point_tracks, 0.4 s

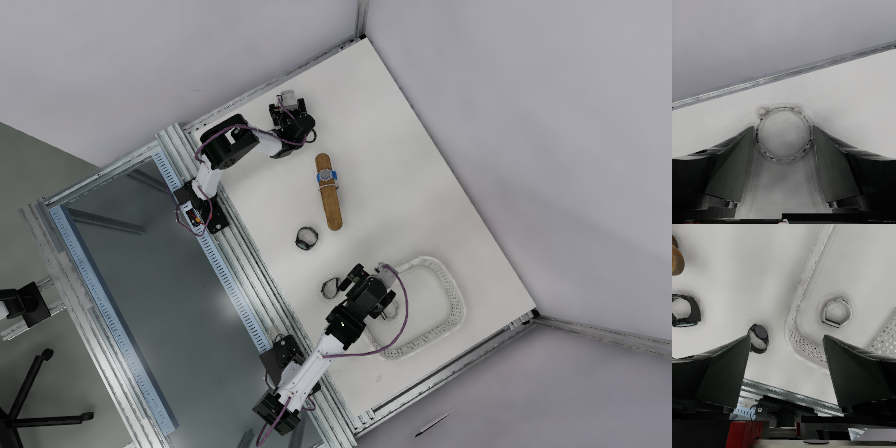R 86 186 1204, 34 -33 88, 77 63 -6, 85. L -169 -414 1437, -20 -90 38, 98 -20 3, 68. Camera 1397, 1 -12 -99
0: (353.0, 309.3, 1.099)
1: (351.7, 276.6, 1.208)
2: (379.8, 299.8, 1.201)
10: (292.8, 132.8, 1.391)
11: (299.7, 102.1, 1.438)
12: (274.9, 106.9, 1.435)

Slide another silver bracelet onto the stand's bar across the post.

0: (353.0, 309.2, 1.099)
1: (351.8, 276.7, 1.208)
2: (379.7, 299.8, 1.201)
10: (291.0, 129.9, 1.341)
11: (297.3, 99.9, 1.394)
12: (275.6, 103.3, 1.390)
